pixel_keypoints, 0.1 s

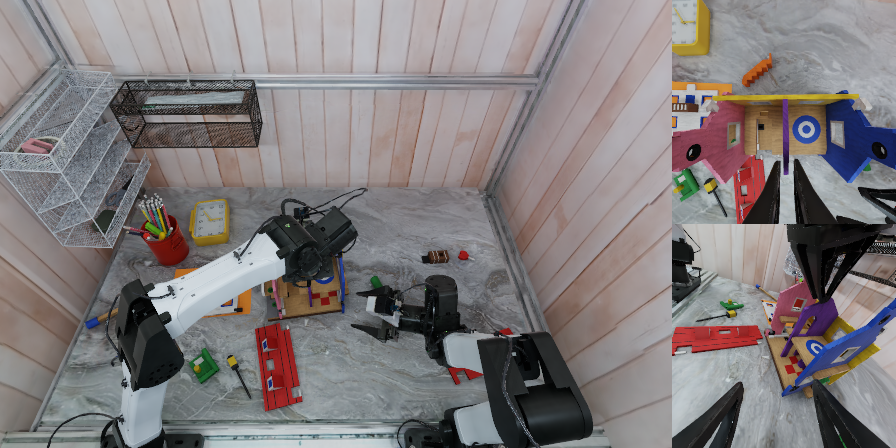R 54 192 825, -94 -7 35, 21 -91 36, 67. L -63 94 819, -7 18 98, 99 -11 9, 15. Camera 877, 0 -64 -77

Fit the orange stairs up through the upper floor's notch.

R578642500521660498528598501 L469554478474561481462563481
